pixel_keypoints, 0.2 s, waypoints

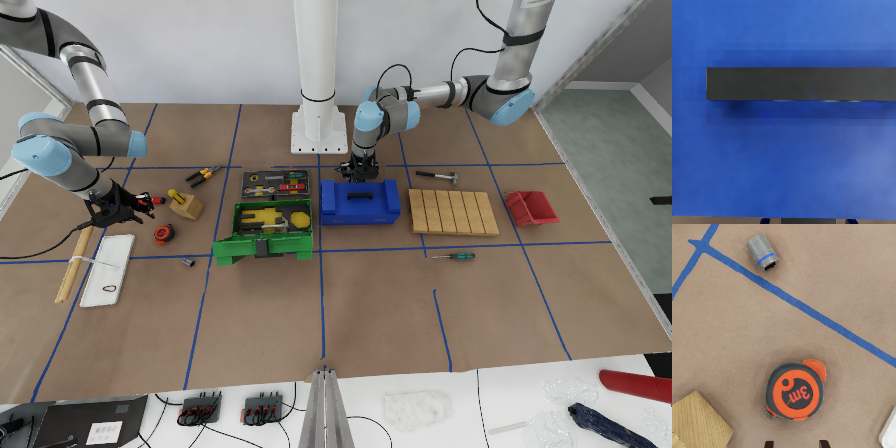R -636 -21 745, -6 42 91, -83 49 -27, 34. L 81 -174 887, -5 42 91, -100 2 -7, 52. Camera 807, 5 -42 -91

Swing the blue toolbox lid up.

R281462499317486497303496501 L525405503513435503528436502
